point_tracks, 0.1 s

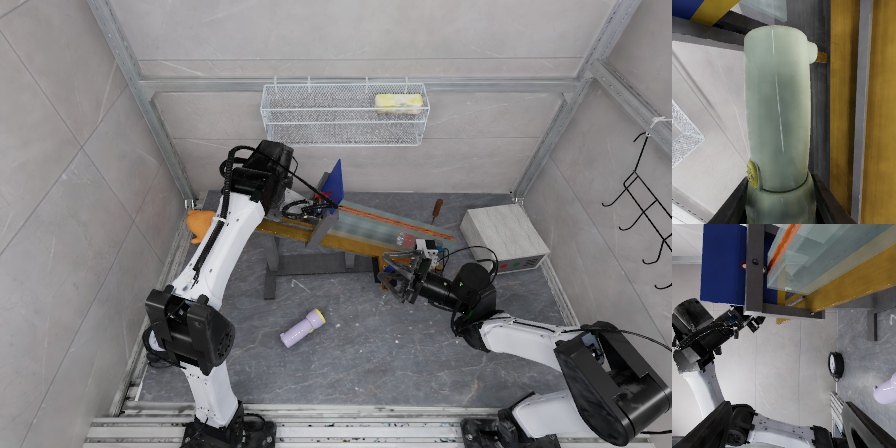R 109 96 771, -90 -36 25, -4 63 78, 80. L -148 -61 828, -12 -1 99, -29 96 -3, 44. Camera 896, 0 -63 -77
0: (437.2, 288.8, 0.741)
1: (388.3, 254.6, 0.732)
2: (381.8, 278.4, 0.810)
10: (270.6, 194.8, 0.709)
11: (270.3, 211.3, 0.828)
12: (278.1, 186.0, 0.829)

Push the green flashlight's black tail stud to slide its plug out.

0: (437.2, 288.8, 0.741)
1: (388.4, 254.5, 0.731)
2: (381.8, 278.5, 0.810)
10: (271.3, 195.2, 0.713)
11: (273.2, 203.4, 0.831)
12: (275.7, 195.5, 0.832)
